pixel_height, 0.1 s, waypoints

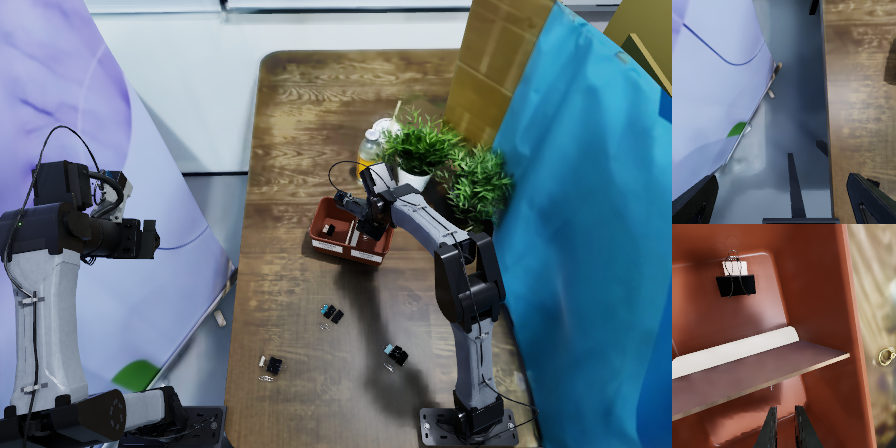R 97 891 582, -15 92 36, 47 -26 84, 14. L -371 653 385, 0 89 46, 100 0 0, 92. Camera 965, 1 84 55, 100 -1 0

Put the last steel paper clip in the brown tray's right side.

R375217142512503506499 L131241312500500500501
